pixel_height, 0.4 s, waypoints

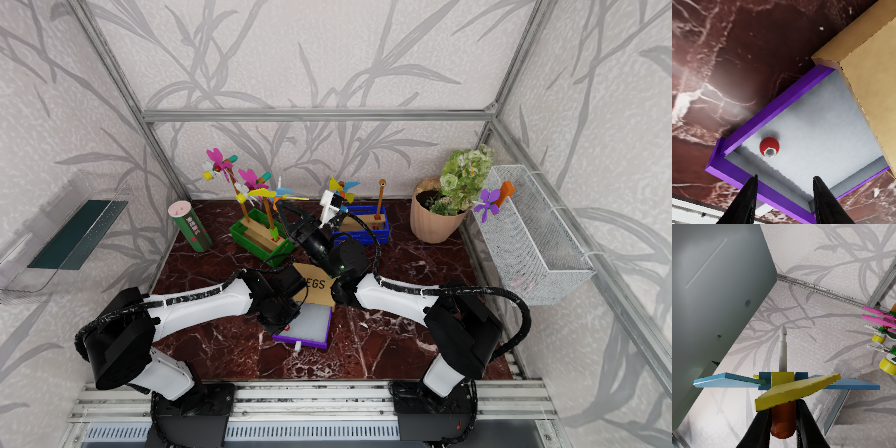R -122 454 433, -68 -51 52, -23 83 51, 17. L -143 809 318, 13 99 11, 72 -17 68, 37. Camera 878, 0 76 65, 100 0 0

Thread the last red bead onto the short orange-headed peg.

R281207425500500500483 L284323063495498505499
